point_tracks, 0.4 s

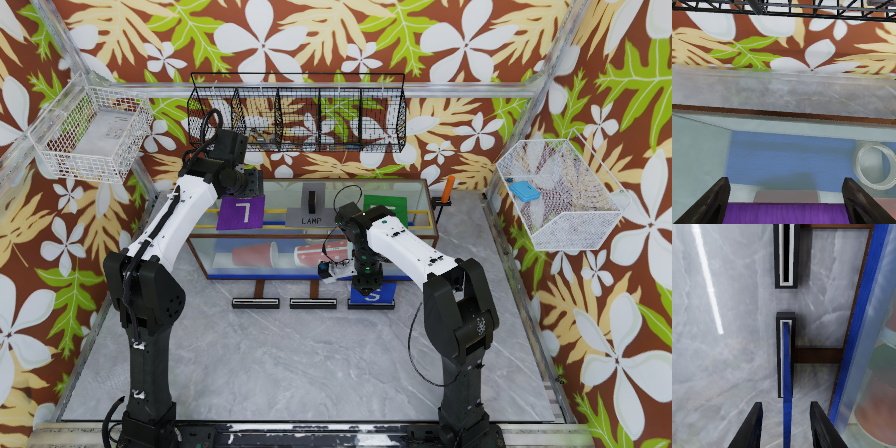R 72 154 890, 2 64 77, 0 -77 64, 33. L -241 -97 934, -3 -1 100, 100 -5 3, 75. Camera 895, 0 -63 -77
0: (367.5, 258.9, 0.797)
1: (365.6, 295.6, 0.873)
2: (364.6, 276.8, 0.907)
10: (232.2, 181.9, 0.814)
11: (262.2, 186.1, 0.936)
12: (225.6, 187.6, 0.933)

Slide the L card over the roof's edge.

0: (368.3, 250.1, 0.770)
1: (366.4, 288.7, 0.846)
2: (365.4, 269.4, 0.880)
10: (232.2, 181.9, 0.814)
11: (262.0, 186.0, 0.936)
12: (225.8, 187.6, 0.933)
